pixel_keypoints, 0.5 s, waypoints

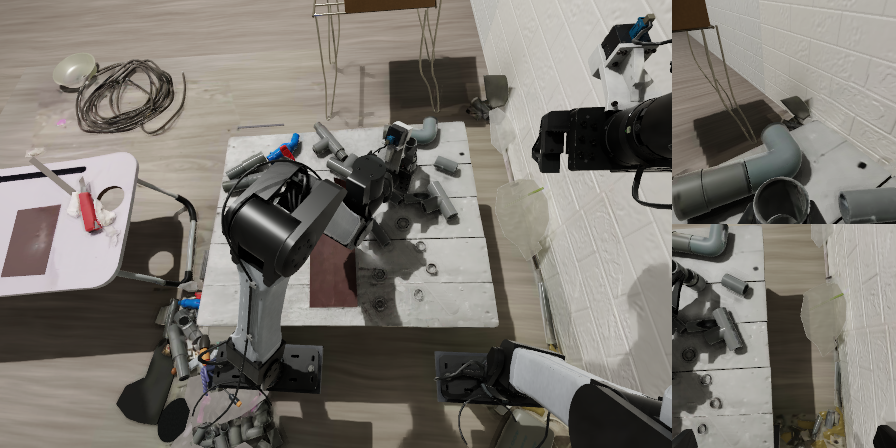R 310 -94 436, 11 -6 99, 99 1 -11, 95. L 155 -163 733, 58 -70 43, 82 49 -31, 25. Camera 700, -11 -40 -91

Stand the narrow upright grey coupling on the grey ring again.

R816362500 L544443512580396515565385512
